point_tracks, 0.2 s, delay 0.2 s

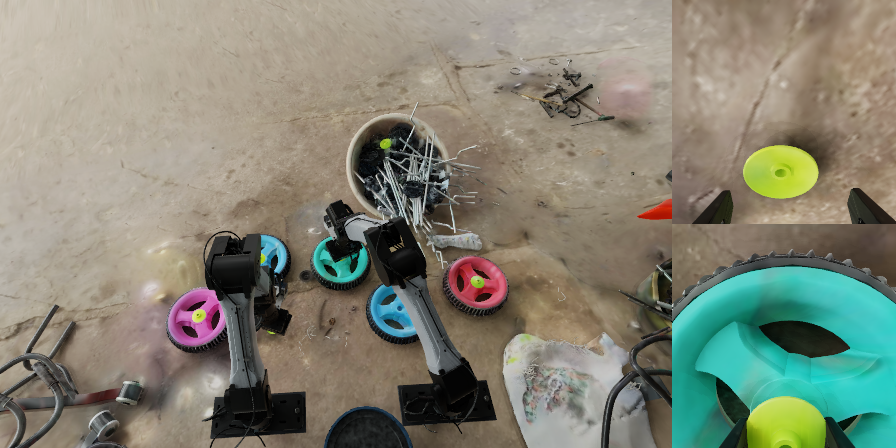R 14 100 1238, -14 40 91, 89 -35 29, 44. L -192 315 1150, 1 58 81, 95 24 -19, 69. Camera 1160, -1 -56 -83
0: (346.1, 241.4, 1.130)
1: (331.6, 258.1, 1.229)
2: (348.6, 250.8, 1.248)
10: (266.7, 311.5, 1.053)
11: (286.8, 331.3, 1.142)
12: (259.8, 322.9, 1.159)

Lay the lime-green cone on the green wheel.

0: (346.1, 243.5, 1.140)
1: (332.6, 259.7, 1.240)
2: (348.1, 253.5, 1.256)
10: (266.9, 311.9, 1.071)
11: (287.0, 330.4, 1.162)
12: (260.3, 322.1, 1.179)
